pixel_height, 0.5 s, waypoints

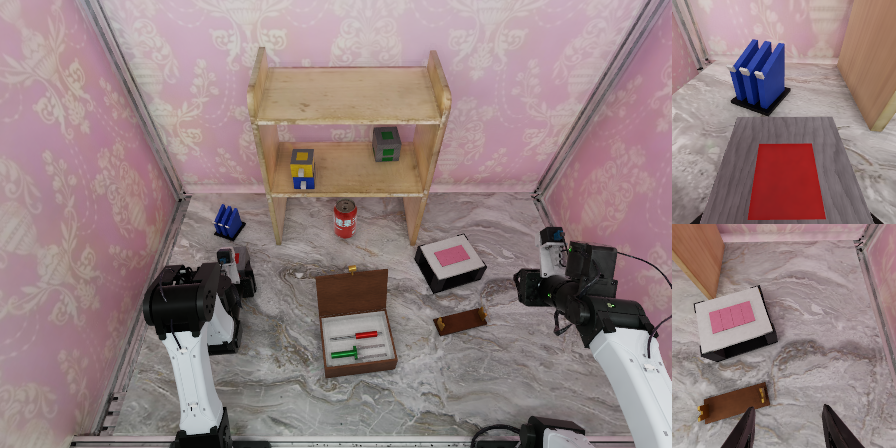R 399 684 416, 0 71 71, 100 1 -1, 49. L -272 856 562, -8 26 96, 100 0 9, 62. Camera 883, 0 77 64, 100 1 0

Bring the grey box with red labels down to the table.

R530279200500500500501 L237268022499500500494
